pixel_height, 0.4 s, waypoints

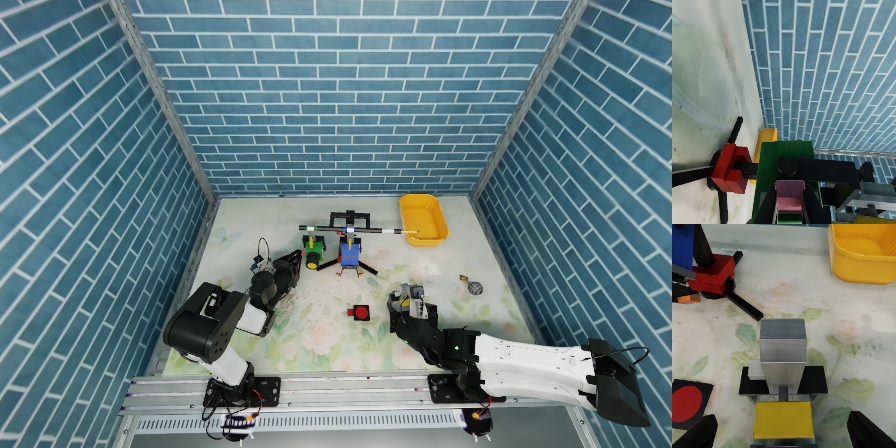R 212 784 329, -13 53 84, 99 0 15, 87. L -115 743 484, 41 6 91, -2 -100 7, 17. Camera 877, 1 77 64, 100 -1 0

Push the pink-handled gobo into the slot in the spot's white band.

R406307093500500500501 L299254133499501498483
